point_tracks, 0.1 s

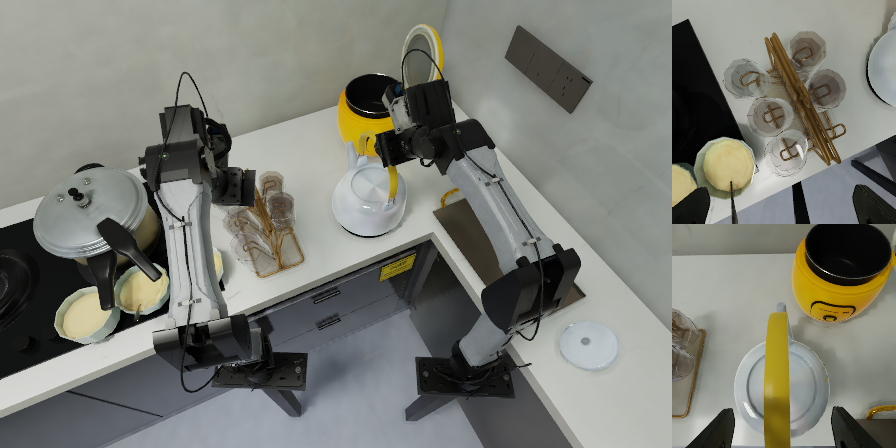R 119 -174 810, -29 -18 94, 91 -34 22, 62. L -218 -62 749, 1 8 100, 100 2 -1, 92. Camera 900, -1 -54 -84
0: (418.7, 142.8, 0.697)
1: (374.0, 149.6, 0.801)
2: (407.6, 138.2, 0.819)
10: (206.0, 181.3, 0.629)
11: (255.1, 193.4, 0.749)
12: (199.2, 192.3, 0.749)

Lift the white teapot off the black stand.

0: (417.2, 139.3, 0.691)
1: (372.5, 144.5, 0.794)
2: (406.6, 133.3, 0.811)
